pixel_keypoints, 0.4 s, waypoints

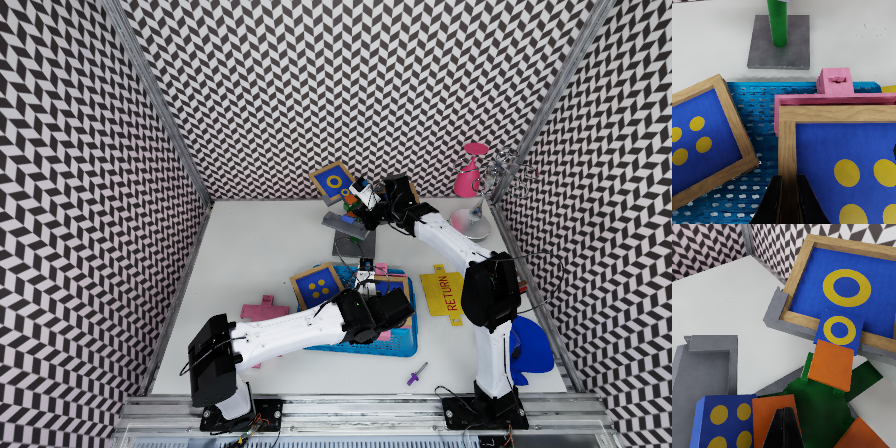R 62 -39 942, -67 -4 74, 58 -65 49, 0. L 66 184 779, 4 -10 99, 100 6 -3, 12. Camera 905, -1 -63 -78

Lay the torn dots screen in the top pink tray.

R549484504517489502521483503 L527627527529601523521601523
